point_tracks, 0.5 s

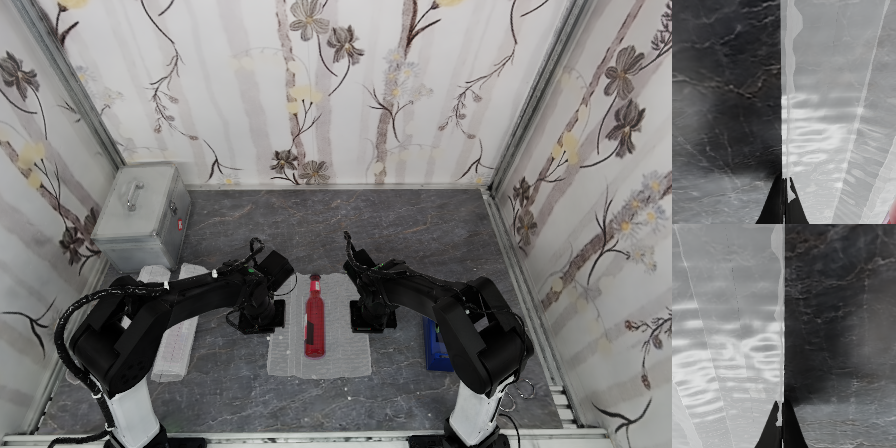R 75 254 920, -9 62 78, 100 3 9, 2. L -157 254 918, 9 61 78, 100 -9 -5, 2. Camera 891, 1 -63 -78
0: (375.7, 306.8, 0.827)
1: (362.8, 329.5, 0.919)
2: (371.8, 329.5, 0.921)
10: (258.1, 307.3, 0.824)
11: (275.2, 329.1, 0.918)
12: (266.0, 329.8, 0.919)

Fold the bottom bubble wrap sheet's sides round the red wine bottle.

0: (377.9, 306.4, 0.820)
1: (365.5, 329.9, 0.912)
2: (373.8, 330.1, 0.913)
10: (252.1, 307.9, 0.815)
11: (268.1, 331.0, 0.908)
12: (259.8, 331.4, 0.908)
